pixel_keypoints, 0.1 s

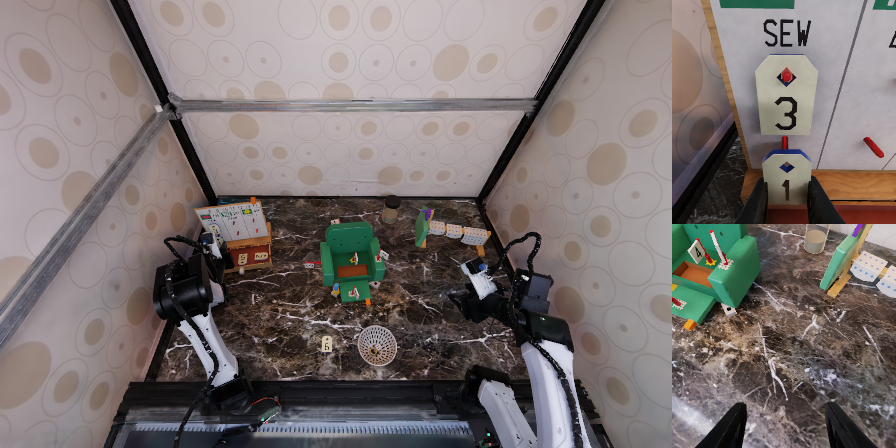R 338 184 767, -35 -8 93, 88 -36 30, 55. L -404 76 991, -17 -61 77, 98 -14 11, 29. Camera 884, 1 -64 -77

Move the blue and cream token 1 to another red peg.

R664626500615610502634594498 L379571500388532499382533502
